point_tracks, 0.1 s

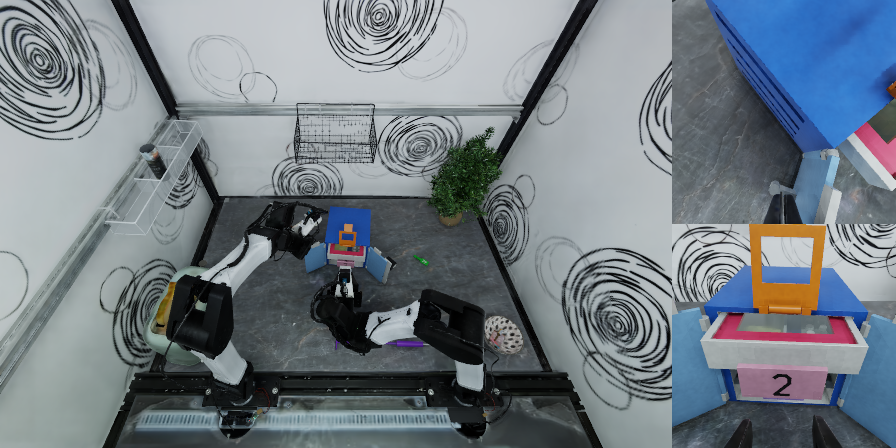R 28 163 866, 6 -65 75, 100 4 -4, 36. L -86 61 906, 40 17 90, 75 51 -43, 0. Camera 888, 1 -64 -77
0: (343.5, 309.4, 0.775)
1: (335.9, 275.1, 0.867)
2: (353.8, 276.0, 0.865)
10: (289.9, 238.1, 0.798)
11: (312.2, 244.1, 0.902)
12: (307.9, 240.8, 0.911)

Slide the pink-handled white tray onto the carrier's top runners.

0: (343.8, 301.0, 0.789)
1: (336.1, 268.1, 0.880)
2: (353.4, 268.9, 0.879)
10: (289.9, 238.2, 0.798)
11: (312.2, 244.2, 0.902)
12: (307.9, 240.9, 0.911)
